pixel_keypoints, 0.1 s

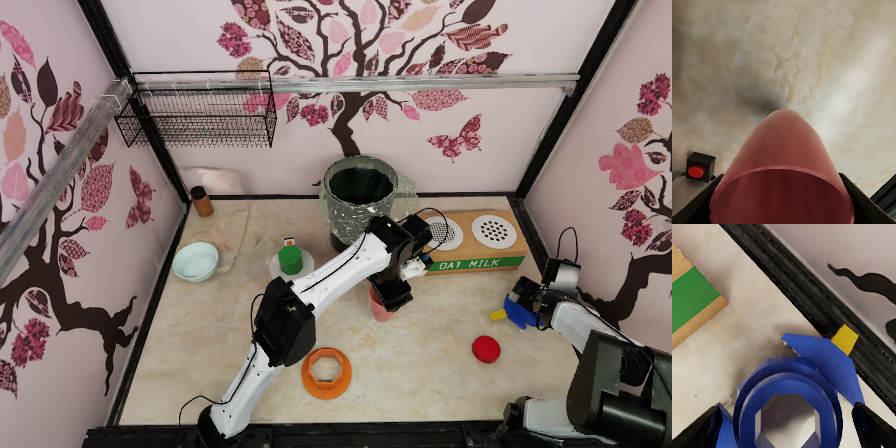R 520 198 913, 38 13 92, 78 48 -39, 91. L 119 170 859, 8 60 80, 44 70 -56, 76. Camera 905, -1 -65 -76

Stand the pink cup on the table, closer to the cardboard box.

R710621500680596502726635498 L562572514568630515552584511
